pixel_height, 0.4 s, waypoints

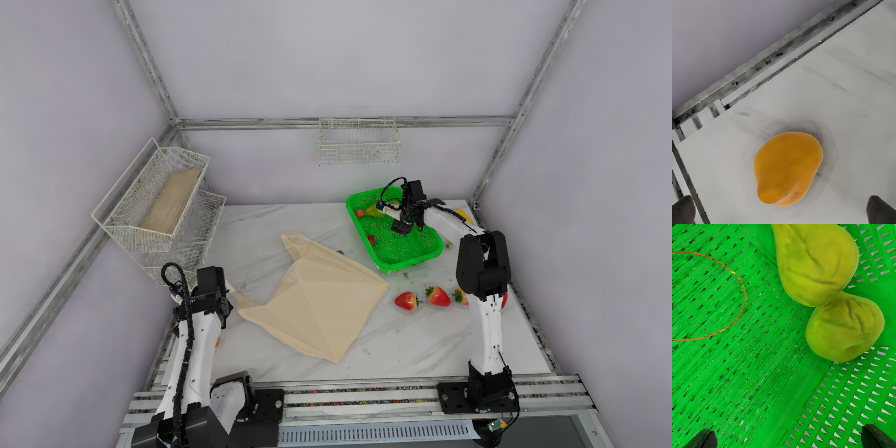R 247 767 700, -5 81 58, 41 -51 75, 77. L -370 737 292, -57 81 16, 50 18 85, 91. Camera 860, 0 75 66, 100 0 0

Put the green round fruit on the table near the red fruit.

R396209109515505498505 L200322123500500500501
